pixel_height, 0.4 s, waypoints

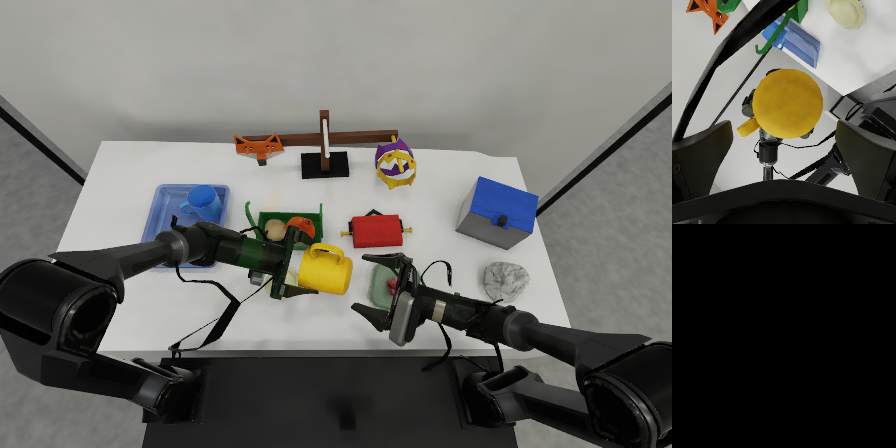R 66 619 188, -90 21 37, -17 62 -77, 97. L -28 641 222, 88 47 -7, -22 27 -94, 79. Camera 859, 2 89 46, 100 -2 0

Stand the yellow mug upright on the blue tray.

R402240258504551493501 L289228249527522534459
